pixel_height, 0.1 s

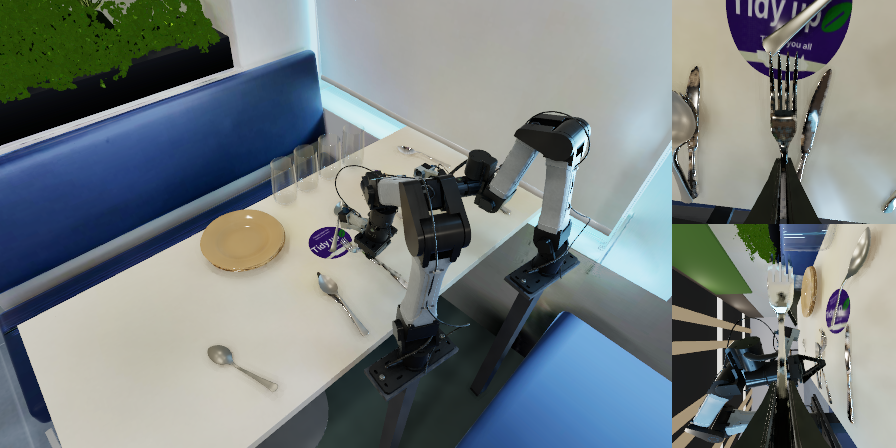R 210 747 856, -97 1 -24, 1 100 -2, 14. L 92 845 732, -12 99 8, 65 1 76, 7. Camera 901, 0 71 71, 100 0 0

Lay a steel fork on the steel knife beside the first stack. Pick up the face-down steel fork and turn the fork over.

R414195156501500501486 L370254057501500500493
